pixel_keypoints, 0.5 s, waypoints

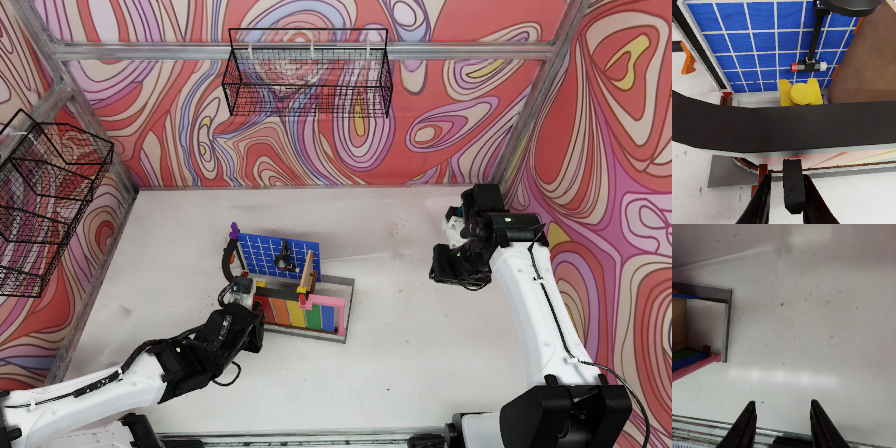R 214 104 759, -18 38 91, 98 13 14, 36. L -177 195 821, 19 -21 96, 97 16 -16, 19. Camera 872, 0 -64 -77

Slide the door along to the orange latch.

R636551500592576499620580500 L361659520405630510394620514
